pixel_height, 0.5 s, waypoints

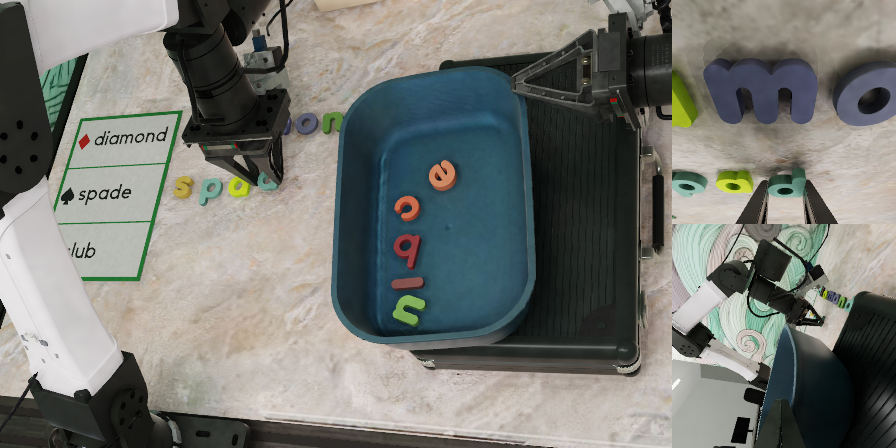R -74 647 462, -99 4 17, 8 97 23, 0. L -373 761 499, -4 97 -26, 99 0 -15, 24. Camera 779, -32 83 46, 93 36 0

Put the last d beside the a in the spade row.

R527083132500500500500 L265176016499499501498
